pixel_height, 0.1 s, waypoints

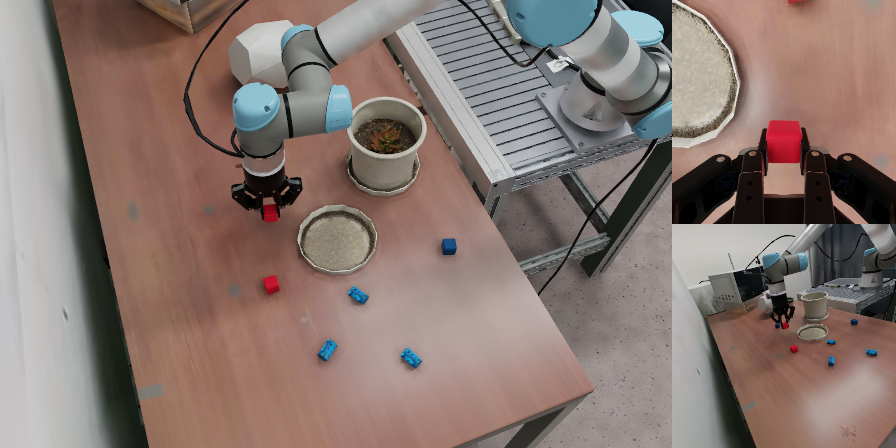R -130 1074 726, 0 100 0, -99 0 -13, 27. Camera 1153, 0 84 54, 100 0 0

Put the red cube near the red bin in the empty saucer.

R299210067500487500474
